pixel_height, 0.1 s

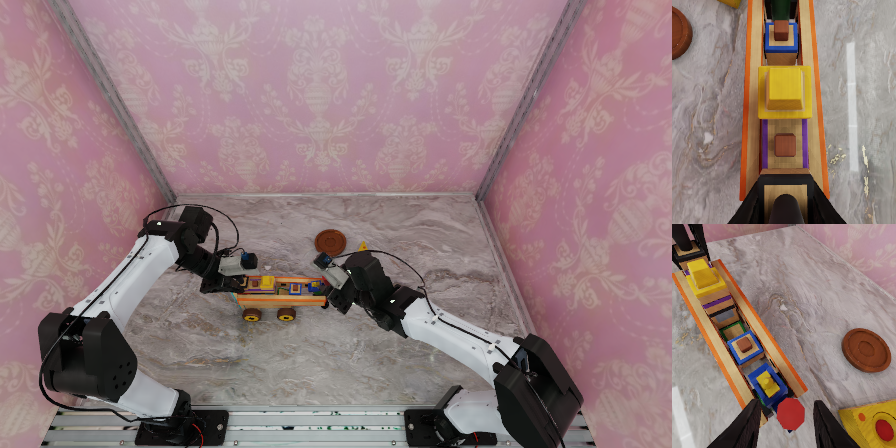R -30 707 402, -63 57 53, 57 -13 81, 41. L -248 712 401, 49 87 4, 1 4 -100, 31. Camera 872, -1 77 64, 100 1 0

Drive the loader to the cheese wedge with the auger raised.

R327282164500500500500 L241284160500500500494
